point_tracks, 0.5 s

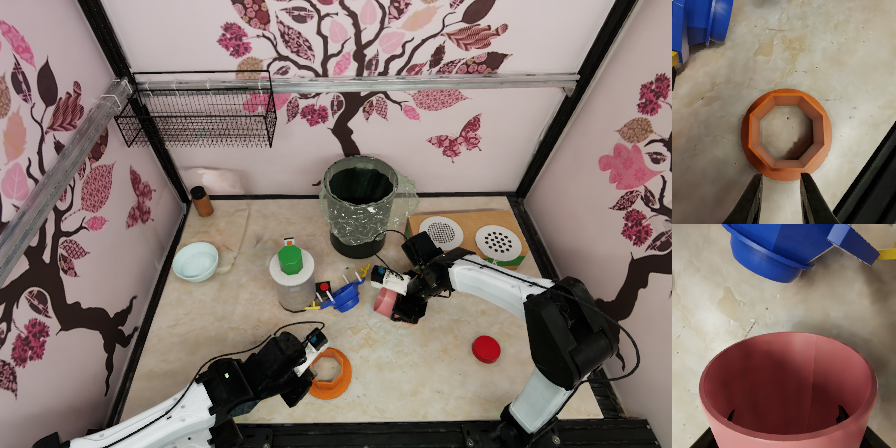R 158 208 912, -36 53 76, 35 -68 64, 67. L -62 322 790, 46 21 86, 66 57 -49, 28. Camera 905, -1 -65 -76
0: (424.0, 286.9, 0.820)
1: (393.9, 320.2, 0.884)
2: (402.0, 291.9, 0.940)
10: (275.1, 378.7, 0.687)
11: (315.0, 378.6, 0.778)
12: (301.4, 361.6, 0.802)

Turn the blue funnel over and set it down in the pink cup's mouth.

0: (437.8, 293.1, 0.833)
1: (391.1, 314.0, 0.879)
2: (396.5, 286.8, 0.932)
10: (275.1, 378.7, 0.687)
11: (314.9, 378.5, 0.778)
12: (301.5, 361.7, 0.802)
